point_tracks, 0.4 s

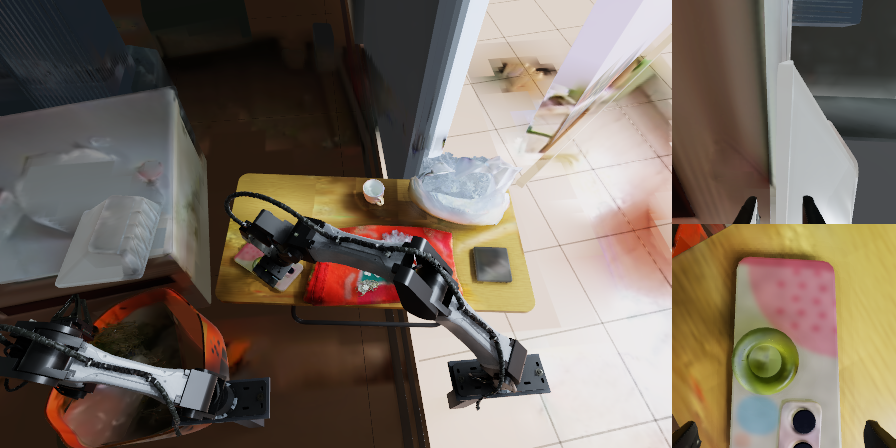R -154 93 1005, -37 26 89, 52 -73 43, 92. L -639 192 1003, -12 -82 56, -5 -56 -83, 26. Camera 968, -2 -51 -86
0: (286.8, 251.8, 0.898)
1: (260.5, 279.4, 0.980)
2: (287.2, 244.4, 1.029)
10: (65.7, 349.3, 0.935)
11: (72.6, 297.4, 0.983)
12: (83.4, 304.9, 1.022)

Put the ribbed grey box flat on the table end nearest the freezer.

0: (281.3, 248.0, 0.904)
1: (254.4, 274.4, 0.987)
2: (281.5, 239.5, 1.035)
10: (65.4, 349.3, 0.935)
11: (72.4, 297.5, 0.984)
12: (83.0, 305.0, 1.022)
